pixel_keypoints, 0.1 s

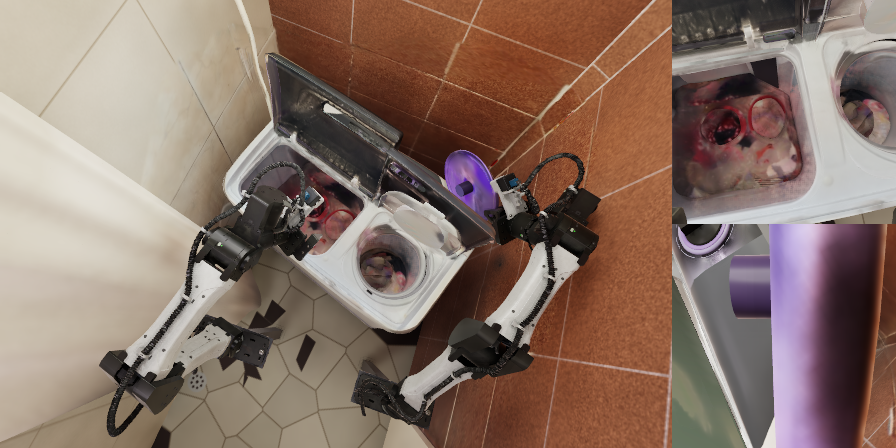R 370 -26 824, -30 -30 91, 89 -42 16, 4. L -73 -4 786, 48 -18 86, 65 73 -21, 94. Camera 1392, 0 -28 -96

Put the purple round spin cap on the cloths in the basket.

R710523415673495435680495432 L435513500485526499452469501
